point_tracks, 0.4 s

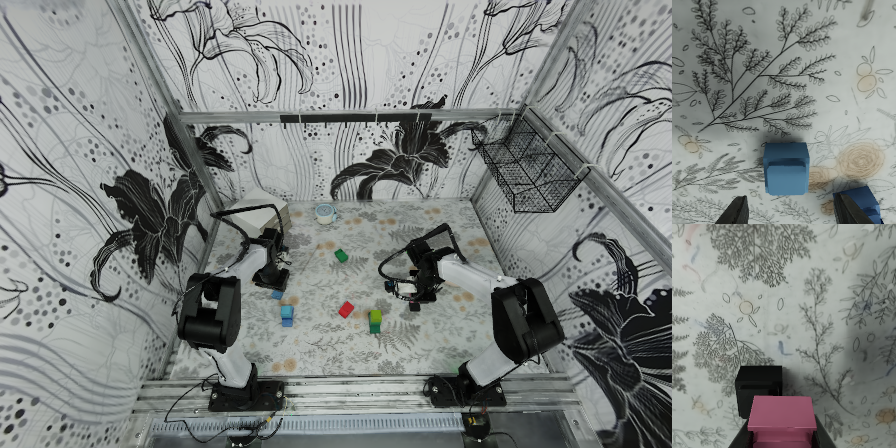R 263 239 902, -3 61 79, 0 -79 61, 31. L -204 214 925, 3 61 79, 96 19 -19, 48. Camera 906, -1 -64 -77
0: (425.8, 280.0, 0.807)
1: (416.8, 303.5, 0.887)
2: (414.1, 288.9, 0.917)
10: (268.0, 270.2, 0.829)
11: (285.3, 289.3, 0.918)
12: (267.0, 284.6, 0.931)

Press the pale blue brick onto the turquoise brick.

0: (426.1, 283.7, 0.805)
1: (417.7, 303.9, 0.891)
2: (416.5, 298.1, 0.904)
10: (267.8, 272.0, 0.833)
11: (284.3, 292.4, 0.919)
12: (265.9, 287.5, 0.931)
